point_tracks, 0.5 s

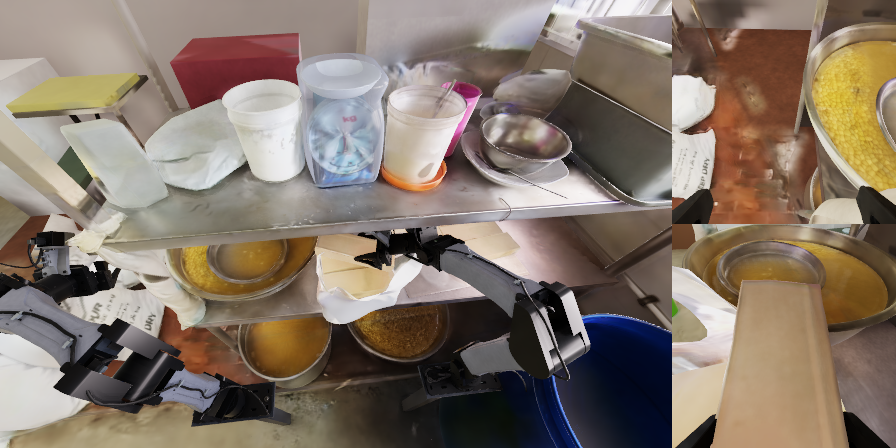R 71 67 743, -89 11 44, 19 -79 58, 76. L -577 102 616, -6 -29 96, 99 -11 3, 92. Camera 827, -2 -65 -76
0: (401.2, 243.8, 0.690)
1: (357.8, 261.0, 0.716)
2: (362.3, 233.4, 0.771)
10: (47.6, 293.1, 0.501)
11: (122.0, 263.5, 0.617)
12: (75.1, 268.7, 0.614)

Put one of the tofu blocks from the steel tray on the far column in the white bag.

0: (401.8, 248.3, 0.691)
1: (359.4, 268.0, 0.709)
2: (361.9, 241.8, 0.771)
10: (47.6, 293.0, 0.501)
11: (122.0, 263.5, 0.617)
12: (75.1, 268.6, 0.614)
